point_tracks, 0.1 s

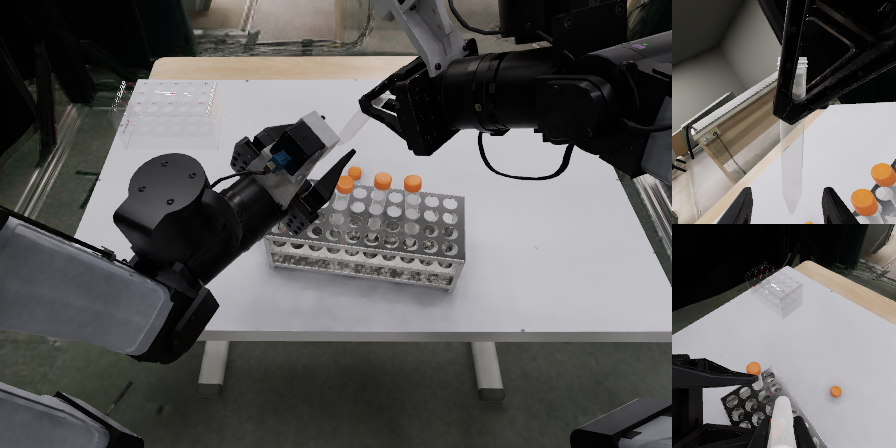R 39 -121 464, -67 -13 73, 67 -55 51, 15. L -6 -86 495, 68 -63 37, 67 74 4, 44. Camera 549, 0 -59 -81
0: (485.6, 92.3, 0.376)
1: (364.2, 108.4, 0.455)
2: (386.6, 93.6, 0.473)
10: (243.9, 213.8, 0.451)
11: (350.6, 165.0, 0.497)
12: (309.3, 119.1, 0.494)

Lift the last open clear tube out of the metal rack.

0: (485.2, 89.8, 0.375)
1: (368.6, 102.7, 0.458)
2: (381.3, 94.3, 0.468)
10: (244.1, 213.1, 0.451)
11: (350.9, 164.8, 0.497)
12: (309.5, 118.6, 0.495)
